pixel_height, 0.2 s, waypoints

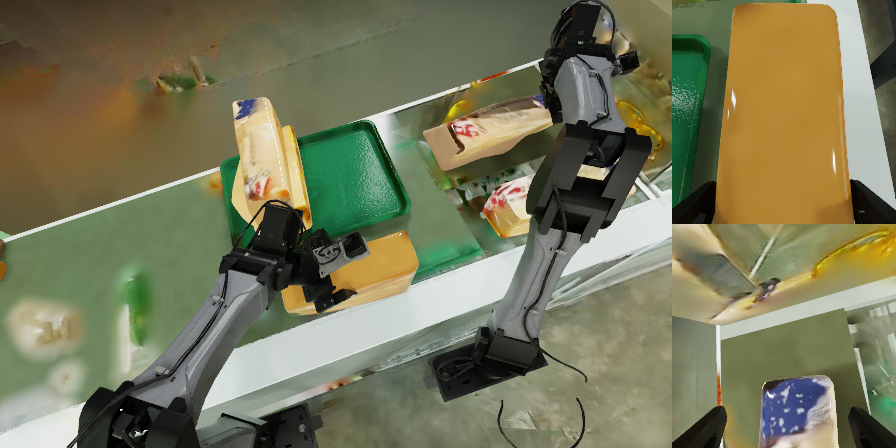R 443 625 598, 51 74 43, 16 40 -90, 91. L -47 670 225, 60 77 20, 30 2 -95, 92. Camera 770, -8 90 44, 100 9 0

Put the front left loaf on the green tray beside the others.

R567093145500500500501 L342273078492498502501
